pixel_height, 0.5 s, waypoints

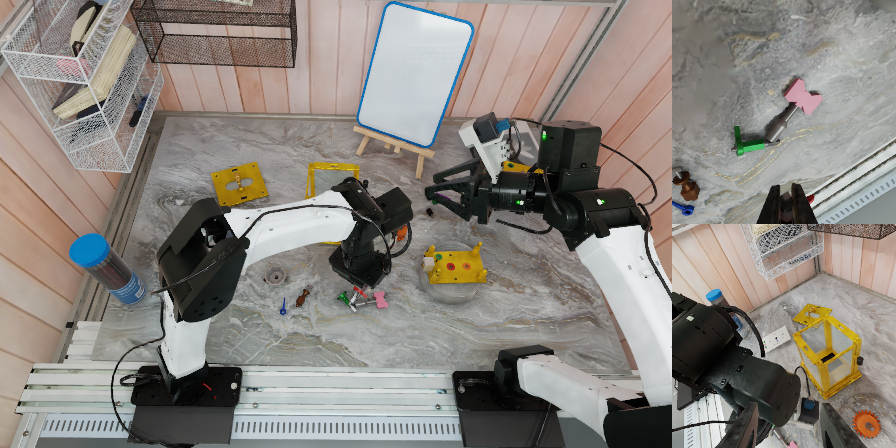R 173 504 400, -86 35 37, 47 27 84, 38. L 71 744 333, 14 99 -10, 79 -17 -59, 7. Camera 839, 2 84 54, 100 -2 0

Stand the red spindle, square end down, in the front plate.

R379183318559504439501 L346202232467375467493
